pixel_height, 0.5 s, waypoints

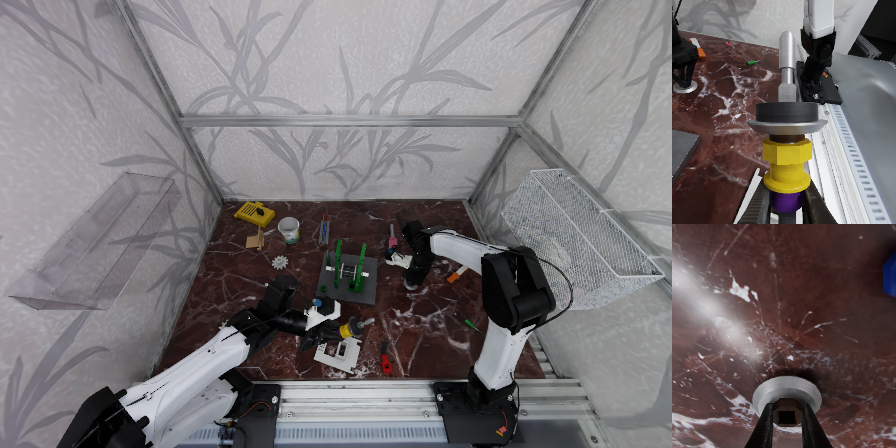R 266 772 385, 1 100 -2, 60 1 80, 21. L 10 643 178, 92 37 -11, -4 -20 -98, 22. Camera 800, 0 77 64, 100 0 0

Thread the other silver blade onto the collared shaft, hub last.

R413276054503500501489 L339333157500500500489
